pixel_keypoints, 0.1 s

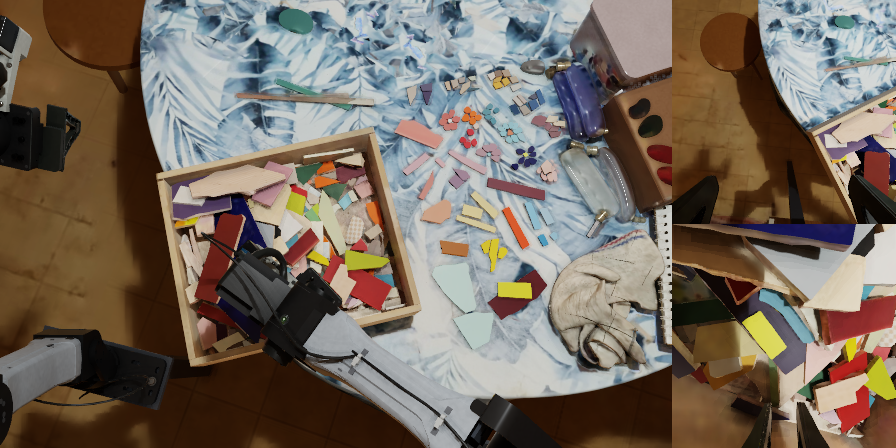R -49 114 890, -1 0 100, 72 -69 1, 19. L -346 -120 702, 12 -29 95, 97 22 -5, 92. Camera 984, 0 -23 -97

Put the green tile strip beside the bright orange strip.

R459636511457629510474604510
